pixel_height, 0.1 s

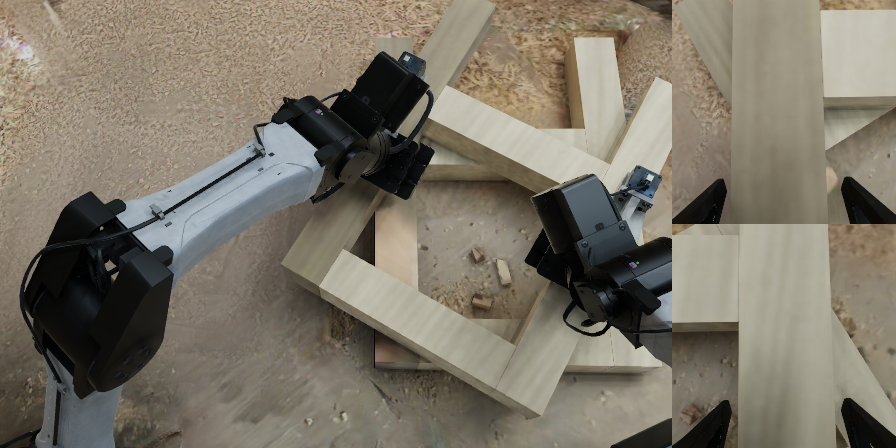R 276 770 247, 27 87 42, 85 -1 -52, 84. L 38 769 392, 26 87 42, 85 0 -53, 85. Camera 859, -3 93 36, 100 3 0

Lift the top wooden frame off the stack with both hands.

R589256089501500501499 L385150090500500500499
